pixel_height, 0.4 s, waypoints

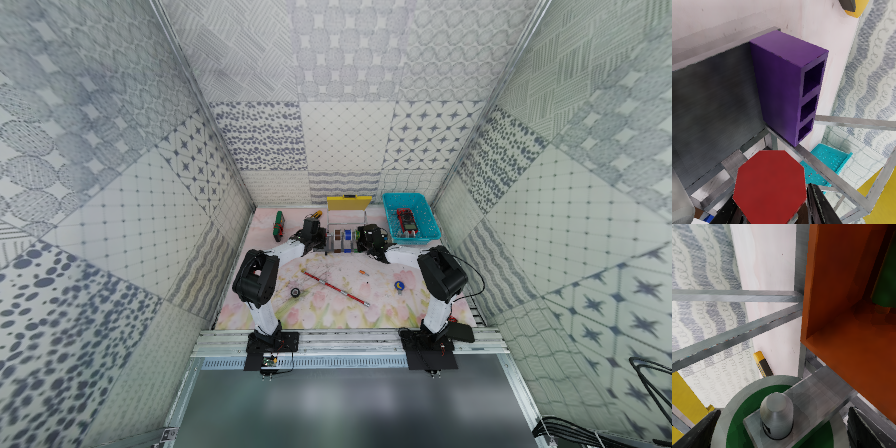R 117 789 570, -31 55 77, 1 81 -58, 78. L -58 782 565, 36 66 66, 1 -71 70, 39. Camera 887, 0 77 63, 100 0 0

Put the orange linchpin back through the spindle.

R359235100501500500502 L324235101499496500501
